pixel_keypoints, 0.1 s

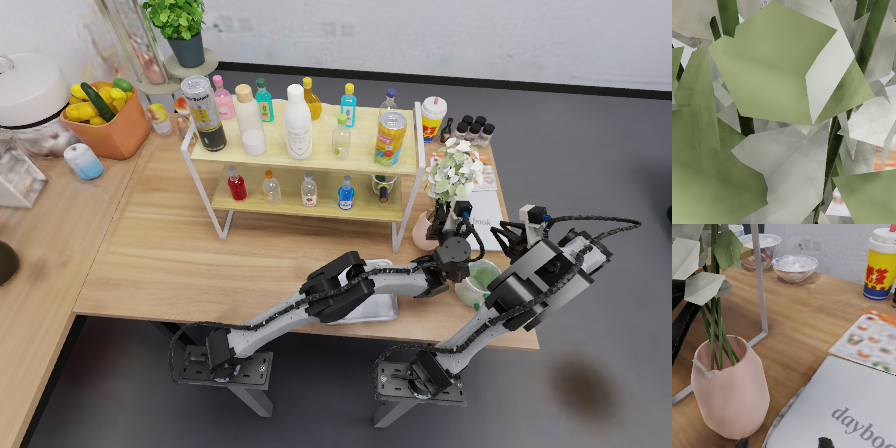R 403 10 911, -56 -54 63, 83 -45 34, 30. L 270 -52 928, -2 -88 48, 100 1 6, 18. Camera 932, 3 -56 -83

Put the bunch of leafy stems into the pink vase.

R706549500656512501668500498 L610546538607485539596484539
